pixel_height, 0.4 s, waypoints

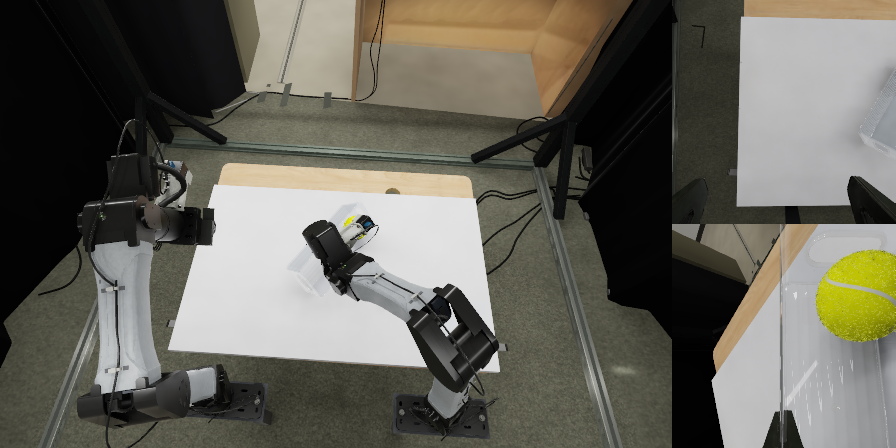R -21 848 466, -13 61 78, 56 70 -45, 3. L -288 658 379, 4 88 47, 100 -1 -6, 92. Camera 962, 0 86 50, 100 0 0

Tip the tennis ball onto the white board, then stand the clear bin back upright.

R302230138524517522497 L189226304
